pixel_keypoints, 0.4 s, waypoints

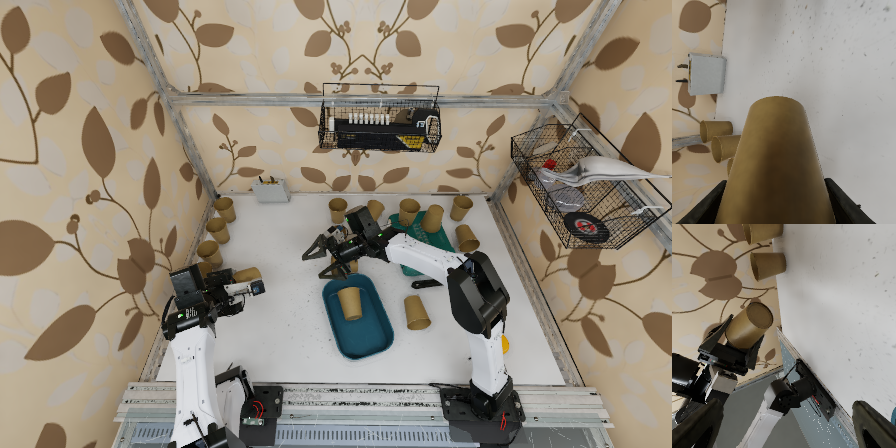R -60 119 830, -89 41 20, 44 64 63, 93. L -272 163 798, 14 -13 98, 24 97 10, 68. Camera 883, 0 -63 -78

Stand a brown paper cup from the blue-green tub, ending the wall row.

R528549420487575512524585483 L358598511364631472367588519
